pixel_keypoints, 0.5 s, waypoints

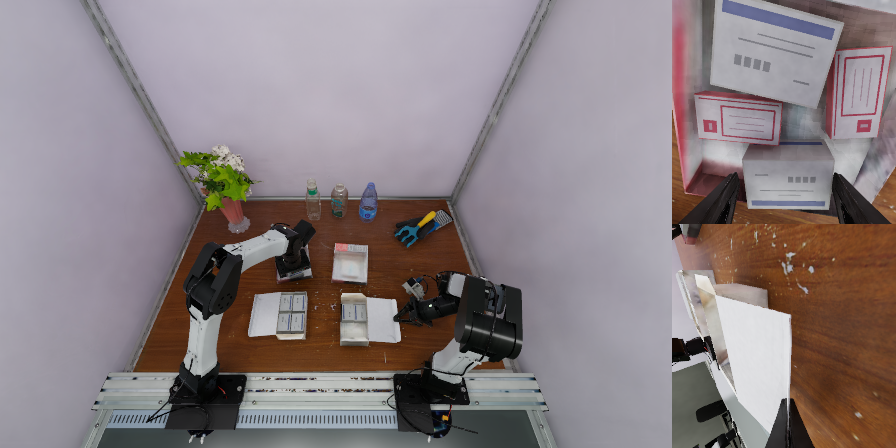R 194 298 841, -76 42 49, 64 50 58, 1. L -151 170 971, -6 52 85, 93 -29 24, 64. Camera 889, 0 -64 -77

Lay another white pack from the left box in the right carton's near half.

R597626500560640503562641497 L456550504472564504447576502
